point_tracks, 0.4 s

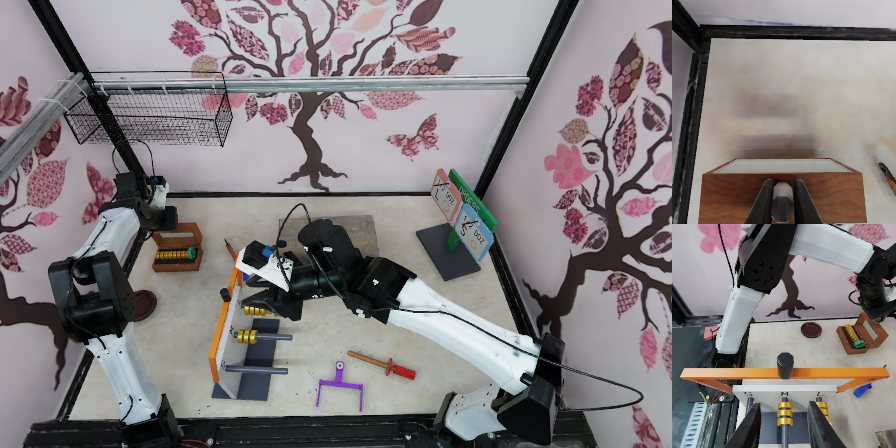R -149 122 611, -92 22 33, 5 -76 65, 34. L -481 -9 1000, -3 7 100, 100 -2 3, 15. Camera 889, 0 -64 -77
0: (312.7, 281.6, 0.572)
1: (248.8, 307.0, 0.594)
2: (255.0, 279.6, 0.629)
10: (148.6, 217.4, 0.880)
11: (176.2, 220.7, 1.000)
12: (163.9, 221.0, 0.999)

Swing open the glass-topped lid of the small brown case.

0: (312.7, 281.6, 0.572)
1: (248.7, 306.8, 0.594)
2: (254.9, 279.5, 0.629)
10: (153.1, 218.2, 0.899)
11: (179.1, 226.2, 1.017)
12: (167.6, 226.5, 1.016)
